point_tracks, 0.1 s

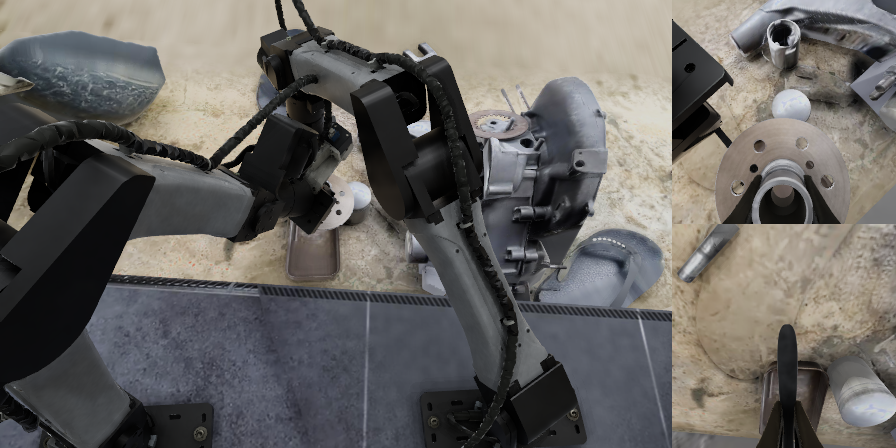R -52 -110 785, -4 44 90, 100 -5 8, 10. L -23 -46 694, 38 -8 92, 74 62 -25, 30. Camera 775, 3 -41 -91
0: (305.8, 118.8, 0.678)
1: (298.5, 162.9, 0.784)
2: (315.3, 162.2, 0.787)
10: (284.2, 196.5, 0.584)
11: (333.0, 204.4, 0.688)
12: (310.1, 185.3, 0.701)

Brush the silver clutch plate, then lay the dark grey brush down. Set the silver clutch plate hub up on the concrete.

0: (307.8, 122.4, 0.683)
1: (303.6, 165.9, 0.790)
2: (314.7, 165.4, 0.792)
10: (284.2, 196.7, 0.584)
11: (326.0, 198.7, 0.692)
12: (316.8, 191.1, 0.697)
